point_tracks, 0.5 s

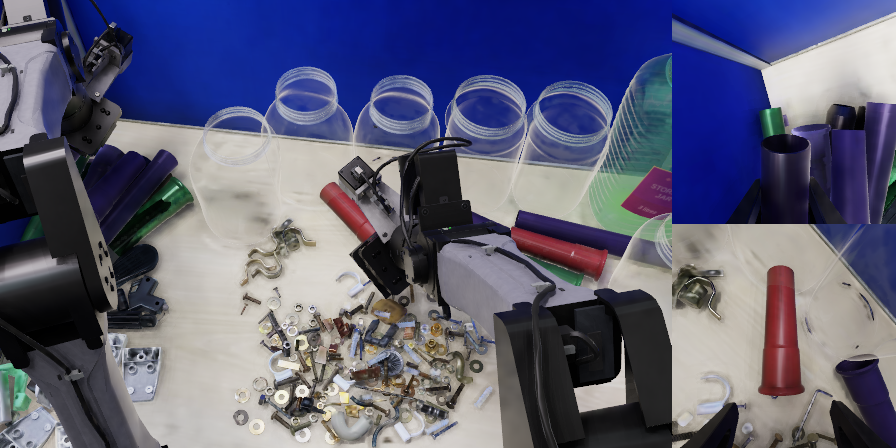R 66 20 874, -21 -4 98, 76 -64 14, 69. L -315 -116 886, -16 14 98, 87 49 7, 30. Camera 811, 0 -53 -85
0: (422.4, 247.5, 0.757)
1: (362.9, 263.8, 0.868)
2: (417.2, 217.5, 0.880)
10: (60.6, 100.6, 0.769)
11: (99.5, 140.5, 0.888)
12: (63.5, 120.4, 0.884)

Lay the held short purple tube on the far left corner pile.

0: (422.7, 246.6, 0.758)
1: (364.1, 261.4, 0.870)
2: (419.0, 214.9, 0.880)
10: (60.9, 100.8, 0.770)
11: (88.4, 135.6, 0.887)
12: (73.9, 127.5, 0.886)
